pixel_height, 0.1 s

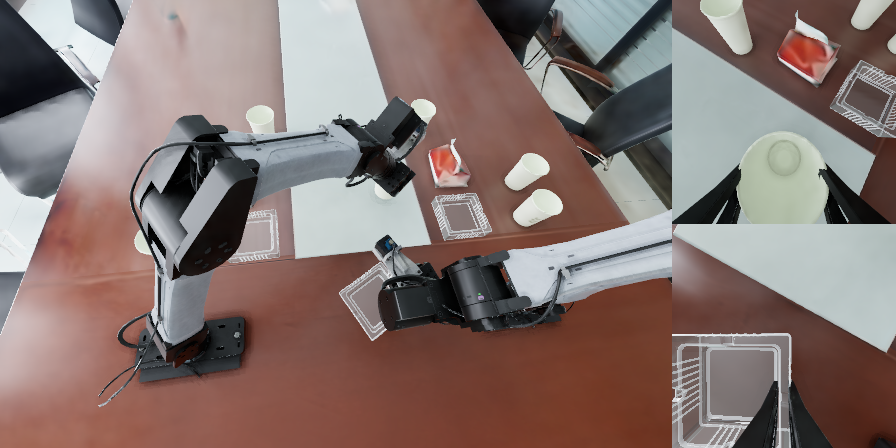R 161 547 130, -18 92 35, 81 -6 58, 12. L 163 495 384, 46 78 42, 66 1 -75, 69. Camera 597, 6 89 44, 100 -6 0

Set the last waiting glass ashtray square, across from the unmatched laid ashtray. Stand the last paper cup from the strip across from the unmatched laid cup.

R391283065499501508488 L393170115501500498498
